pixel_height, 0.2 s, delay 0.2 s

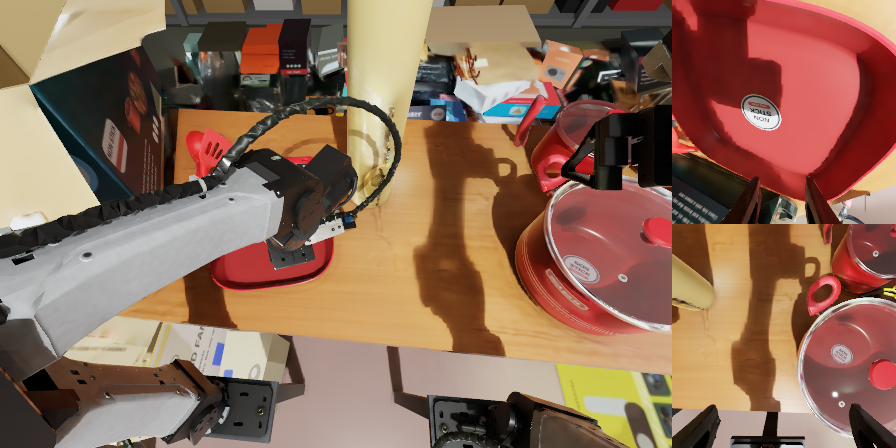R 294 254 198, 3 89 45, 100 -1 -5, 93. L -113 468 221, -30 92 27, 24 34 -91, 33. Camera 563, -3 88 48, 100 4 0

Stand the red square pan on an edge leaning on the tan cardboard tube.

L283263090512500503498
